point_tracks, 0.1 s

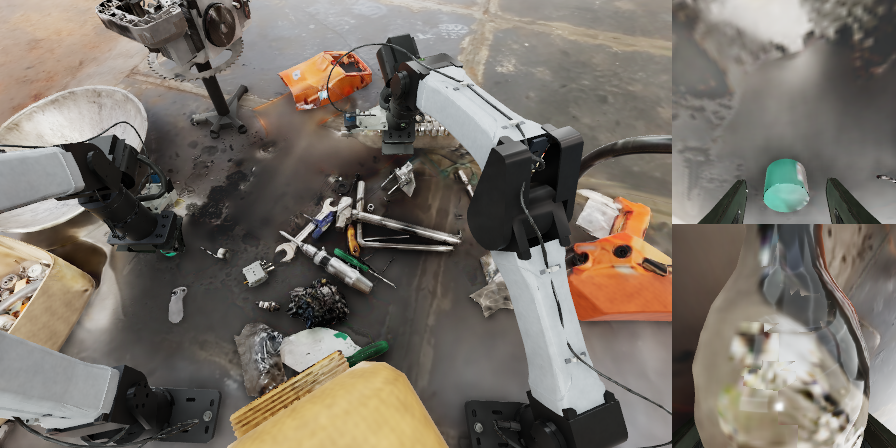R 134 -219 703, 3 2 100, -2 -100 2, 92. L -339 47 597, 2 49 87, 100 -1 -2, 56. Camera 563, -2 -47 -88
0: (402.3, 111.3, 0.583)
1: (393.2, 155.0, 0.702)
2: (392.2, 107.9, 0.704)
10: (129.4, 217.2, 0.492)
11: (185.8, 247.5, 0.596)
12: (148.4, 247.8, 0.597)

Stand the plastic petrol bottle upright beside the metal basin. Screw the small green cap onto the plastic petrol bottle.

0: (404.0, 111.2, 0.585)
1: (393.5, 155.0, 0.703)
2: (393.0, 108.0, 0.706)
10: (129.3, 217.1, 0.492)
11: (185.5, 247.4, 0.596)
12: (148.5, 247.8, 0.597)
